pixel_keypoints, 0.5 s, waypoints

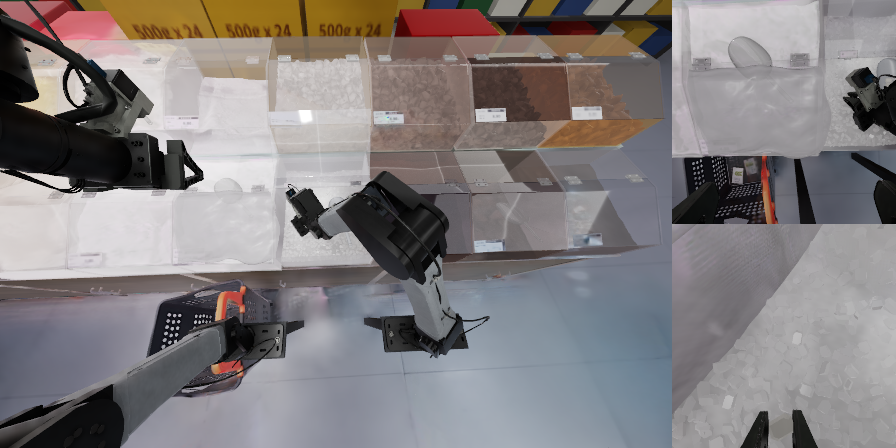R -126 -17 694, -44 -6 90, 75 -57 33, 16. L -283 -83 320, -2 -5 100, 100 -3 2, 92. Camera 570, 1 -43 -90

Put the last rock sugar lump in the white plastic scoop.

R497469477486483495489474484 L239392500
